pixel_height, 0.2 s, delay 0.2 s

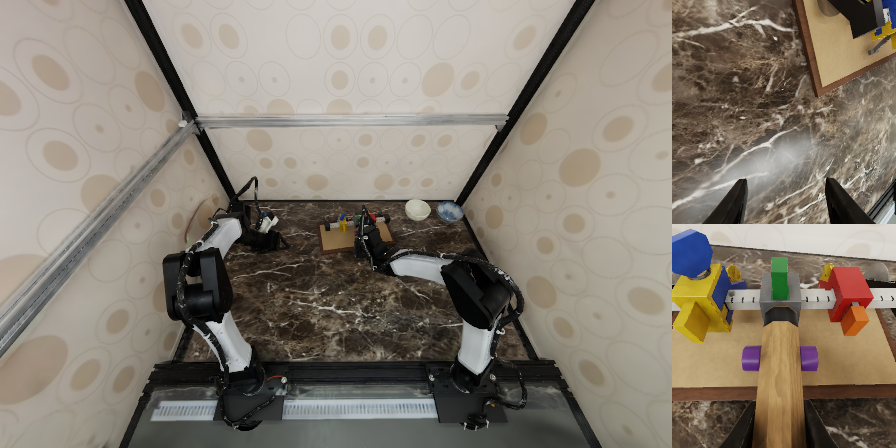R 108 717 498, -13 62 78, 99 1 15, 28. L -207 685 448, 55 80 22, 84 -53 -16, 57. Camera 799, 0 77 63, 100 0 0

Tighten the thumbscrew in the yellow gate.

R363243073505500500472 L281248114500500500499
